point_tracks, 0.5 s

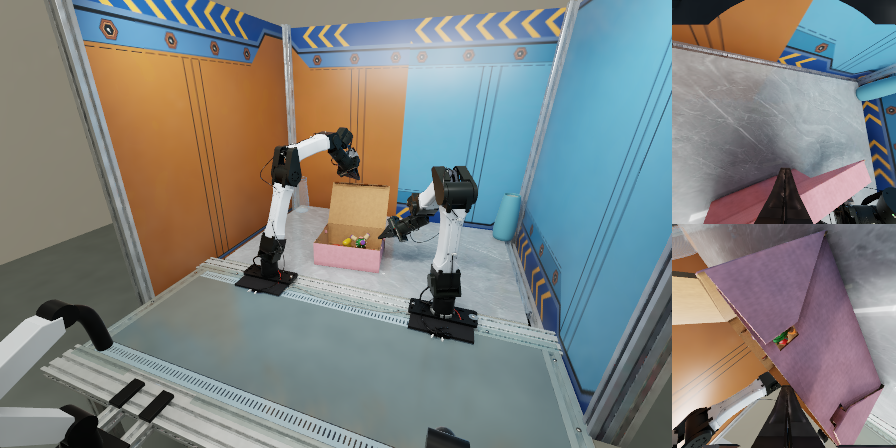R 178 52 1214, -78 41 46, 32 91 -28, 0. L 98 -208 1373, 58 53 62, 81 -25 -54, 0. Camera 634, 0 -92 -39
0: (408.1, 224.6, 1.158)
1: (380.2, 234.8, 1.217)
2: (382.0, 239.5, 1.211)
10: (342.9, 159.7, 1.299)
11: (359.9, 176.7, 1.368)
12: (356.1, 178.2, 1.379)

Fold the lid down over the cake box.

0: (408.4, 230.0, 1.161)
1: (381.5, 242.3, 1.219)
2: (383.5, 246.8, 1.211)
10: (345.2, 162.5, 1.324)
11: (361.4, 181.8, 1.381)
12: (357.7, 182.9, 1.393)
